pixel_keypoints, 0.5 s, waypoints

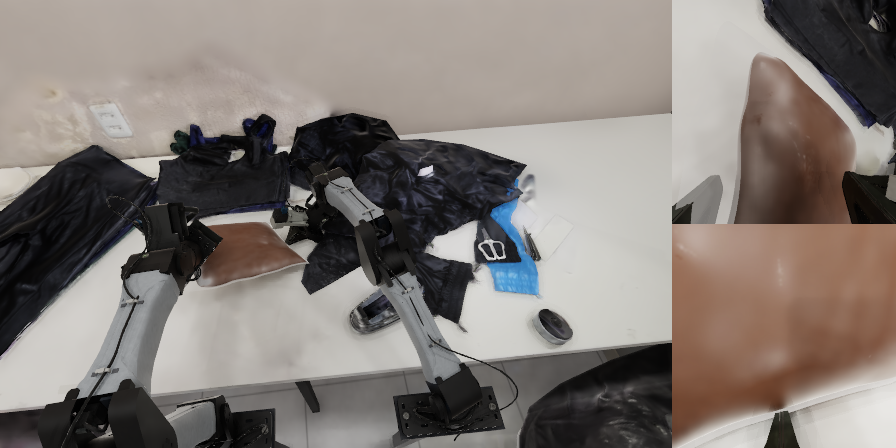R -127 48 974, -68 63 37, -40 -74 54, 0. L -307 57 783, -18 -4 98, 60 -79 8, 81. Camera 837, -3 -57 -82

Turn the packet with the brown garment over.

R481486499454533499452524499 L344523493383498497348552496
